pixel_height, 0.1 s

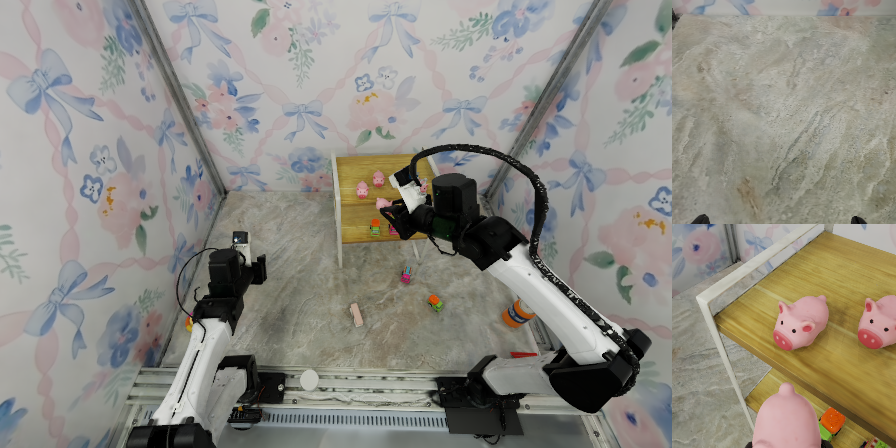R 124 501 453, -59 44 68, 76 0 65, 28. L -246 689 434, 2 50 87, 100 0 -2, 62. Camera 869, 0 78 63, 100 1 0

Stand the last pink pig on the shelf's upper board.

R398198407498530500496 L253258181500500500501
